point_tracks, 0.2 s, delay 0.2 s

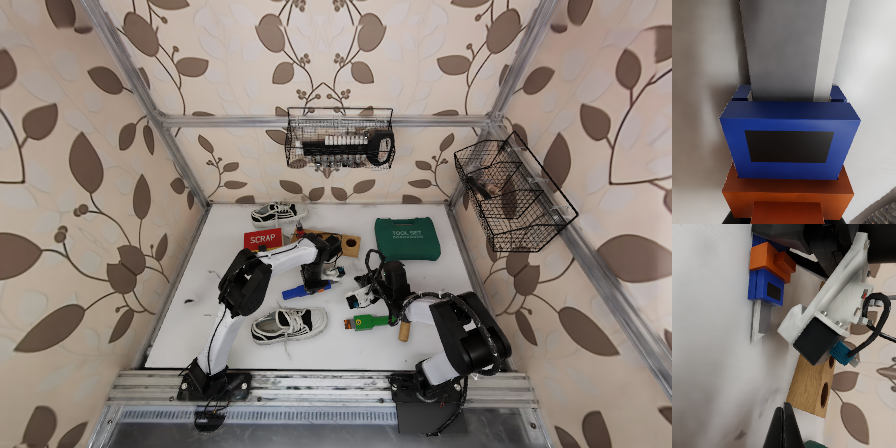R 76 192 929, -62 -12 77, -24 -91 -34, 0. L -91 230 970, -15 66 73, 28 74 -61, 36. Camera 912, -1 -63 -77
0: (384.2, 289.8, 0.836)
1: (358.6, 281.6, 0.933)
2: (357.3, 276.7, 0.926)
10: (313.9, 269.6, 0.882)
11: (312.7, 294.3, 0.952)
12: (309.2, 280.7, 0.987)

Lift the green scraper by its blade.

0: (384.2, 289.8, 0.836)
1: (358.6, 281.5, 0.933)
2: (357.3, 276.7, 0.926)
10: (312.9, 263.2, 0.850)
11: (310.4, 284.7, 0.931)
12: (309.1, 279.7, 0.944)
